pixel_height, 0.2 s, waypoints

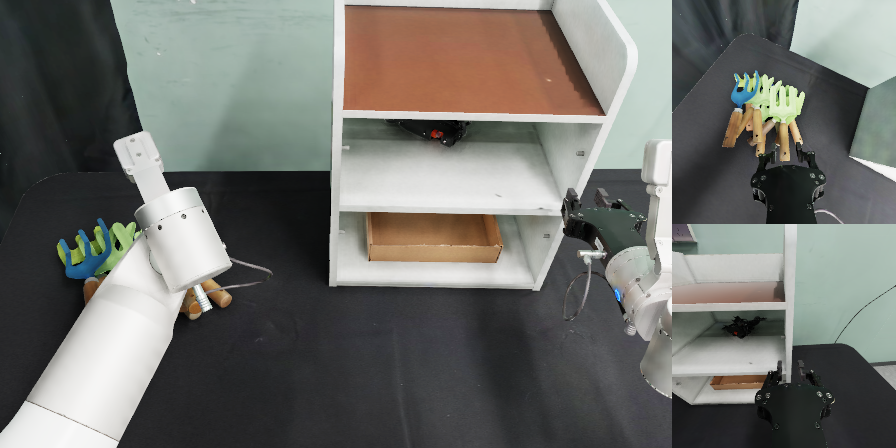R 325 502 530, 1 22 98, 100 -1 0, 29. L -181 610 490, -22 82 53, 86 -9 50, 38. Camera 719, 2 72 69, 100 -3 0

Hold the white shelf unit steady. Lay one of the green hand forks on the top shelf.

R584193216500500500499 L184277092500500500499
